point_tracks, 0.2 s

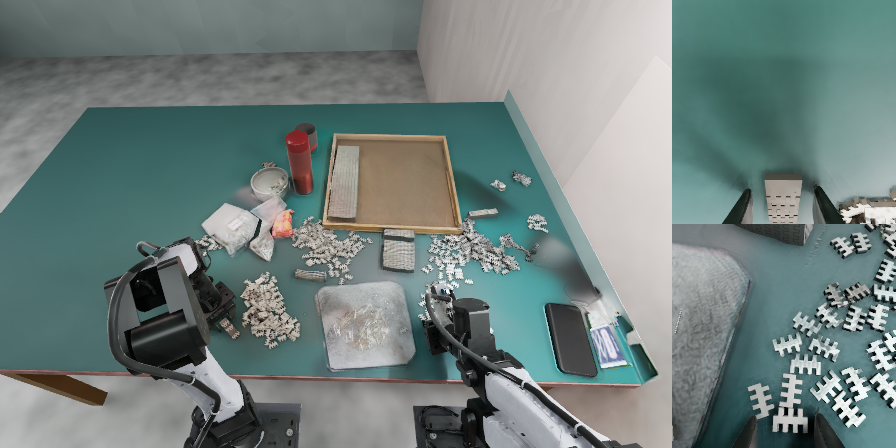R 230 234 820, -16 -7 98, 96 -22 14, 31. L -271 240 835, 17 70 69, 68 -59 44, 33. Camera 809, -3 -62 -78
0: (458.4, 342.5, 0.702)
1: (422.6, 324.7, 0.816)
2: (442.3, 319.0, 0.823)
10: (203.4, 295.1, 0.752)
11: (233.5, 314.9, 0.847)
12: (215.7, 330.5, 0.823)

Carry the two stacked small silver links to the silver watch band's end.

0: (458.4, 343.4, 0.702)
1: (423.1, 325.2, 0.817)
2: (442.7, 319.8, 0.824)
10: (203.3, 295.1, 0.752)
11: (233.4, 315.0, 0.846)
12: (215.8, 330.4, 0.824)
